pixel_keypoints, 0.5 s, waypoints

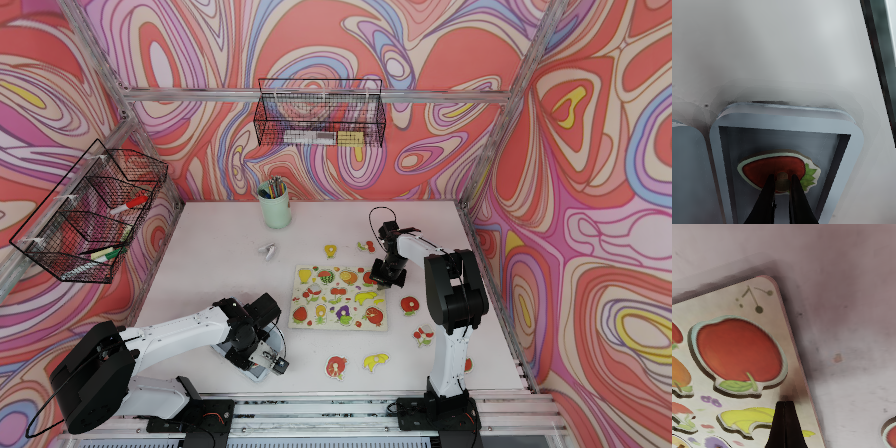R 143 200 974, -20 66 72, 93 36 -8, 0. L -225 361 832, -3 66 75, -50 65 -58, 12. Camera 895, 0 -65 -76

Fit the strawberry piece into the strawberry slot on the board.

R556561500541591500547594500 L410673499414703501420694493
